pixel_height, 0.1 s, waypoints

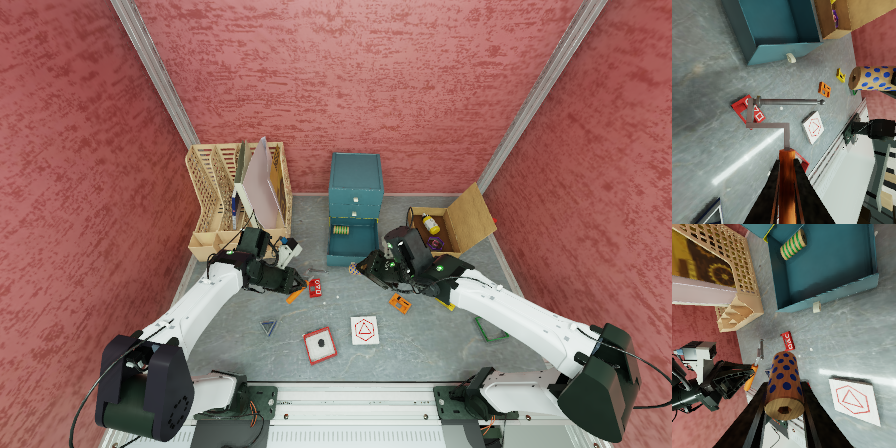R 82 617 332, -58 72 39, 72 67 -17, 31. L -93 665 311, 67 73 13, 72 -59 -37, 16. Camera 799, 1 78 63, 100 -1 0

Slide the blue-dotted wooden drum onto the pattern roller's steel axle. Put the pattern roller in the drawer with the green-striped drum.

R353271200503498515469 L303283137499498498484
